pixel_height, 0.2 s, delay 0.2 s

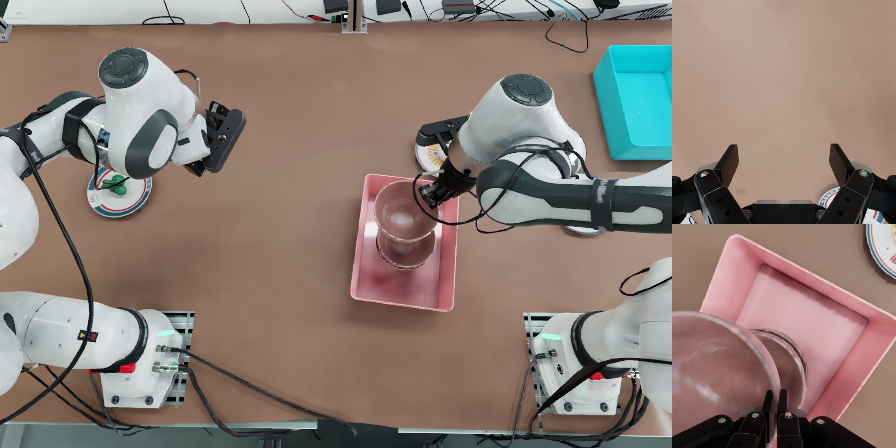R 197 829 324, -18 98 -8, 92 19 33, 7. L -274 793 439, 8 98 17, -45 19 -87, 88. Camera 1046, -2 95 32, 100 2 0

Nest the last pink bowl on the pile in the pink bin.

R440215202501497500493 L221151253500500500501
